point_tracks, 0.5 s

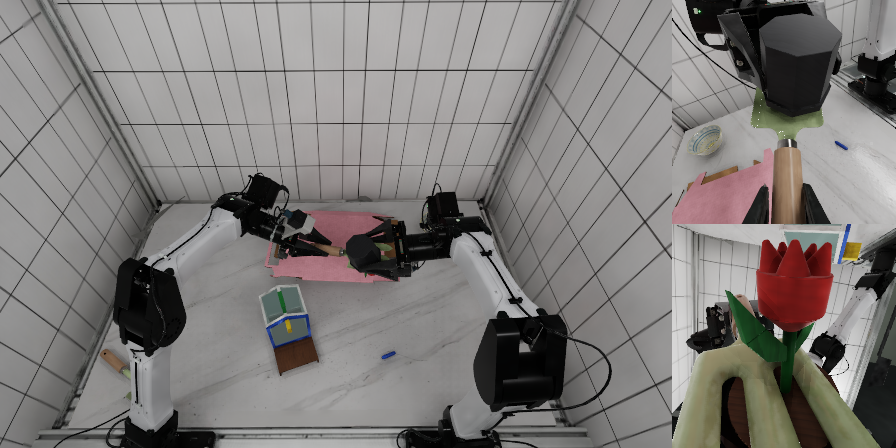R 61 61 739, -98 13 15, 3 85 -53, 65. L -30 55 807, 94 33 7, -27 85 -45, 23. Camera 898, -1 -66 -75
0: (423.7, 246.6, 0.721)
1: (363.8, 235.8, 0.761)
2: (366.8, 271.9, 0.716)
10: (272.7, 230.7, 0.799)
11: (320.0, 256.4, 0.798)
12: (325.4, 240.0, 0.817)

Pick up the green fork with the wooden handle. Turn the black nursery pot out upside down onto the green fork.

0: (422.0, 250.0, 0.728)
1: (363.2, 248.4, 0.754)
2: (364.9, 265.7, 0.726)
10: (272.4, 233.2, 0.805)
11: (320.4, 255.4, 0.799)
12: (323.2, 248.1, 0.810)
